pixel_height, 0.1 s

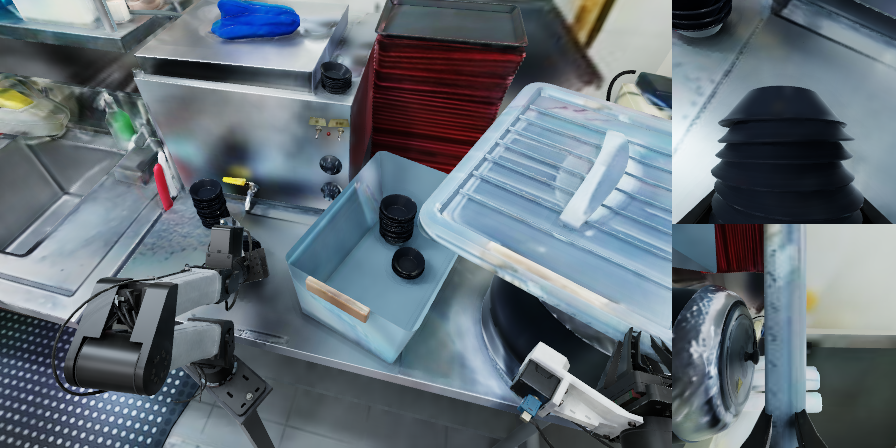R 297 359 174, 29 1 96, 0 -100 1, 15. L -214 758 554, 2 72 70, 98 -16 13, 75. Camera 784, 0 74 67, 100 0 0

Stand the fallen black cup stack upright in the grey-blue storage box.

R636336425500500500485 L247263028499500500458
